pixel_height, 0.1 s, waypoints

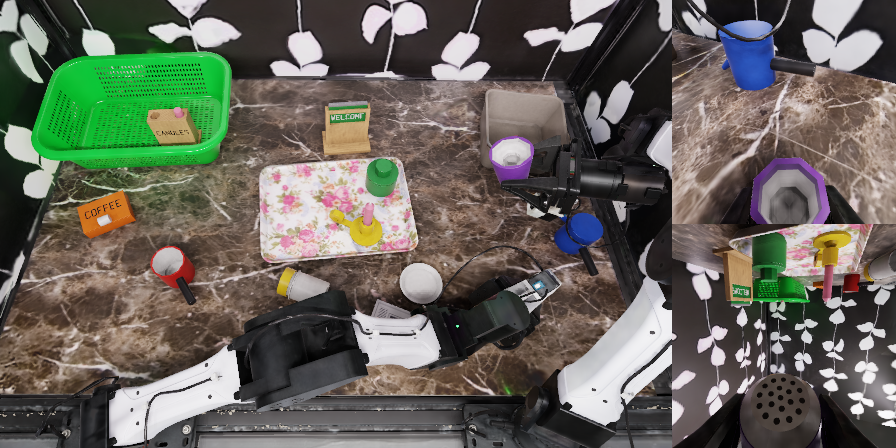R 282 535 366, -94 22 28, -29 -1 -96, 52. L 344 706 216, 79 39 47, 51 1 -86, 47. Camera 719, 1 89 45, 100 -1 0

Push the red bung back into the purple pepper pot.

R512171185500499499488 L521298018500500501501
